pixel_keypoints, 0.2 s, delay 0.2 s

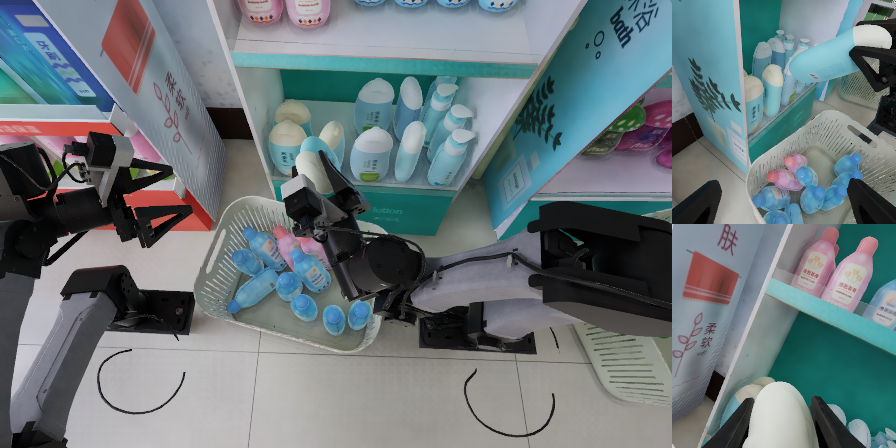R -36 -82 522, -39 -90 19, 86 -43 -28, 43. L -251 -53 561, 83 -29 48, 52 71 -48, 91. Camera 905, 0 -39 -92

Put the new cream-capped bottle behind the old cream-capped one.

R508529503468422491480411514 L244491509344504503323417490
